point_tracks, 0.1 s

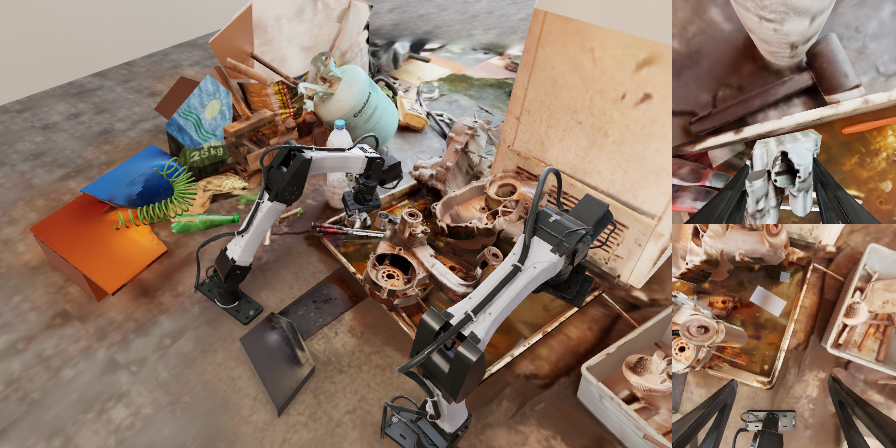R 401 115 863, 30 40 87, 79 41 -46, 92. L 65 -32 1384, -14 50 86, 94 -20 27, 57. Camera 969, 0 -74 -67
0: (552.1, 263.9, 0.759)
1: (516.2, 270.5, 0.888)
2: (574.4, 298.0, 0.837)
10: (364.5, 192.1, 1.281)
11: (368.6, 211.3, 1.395)
12: (345.4, 216.2, 1.374)

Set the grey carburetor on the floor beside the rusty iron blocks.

0: (552.1, 263.9, 0.759)
1: (516.2, 270.4, 0.888)
2: (574.4, 297.9, 0.837)
10: (366.7, 168.0, 1.232)
11: (367.8, 189.1, 1.342)
12: (356.7, 192.1, 1.335)
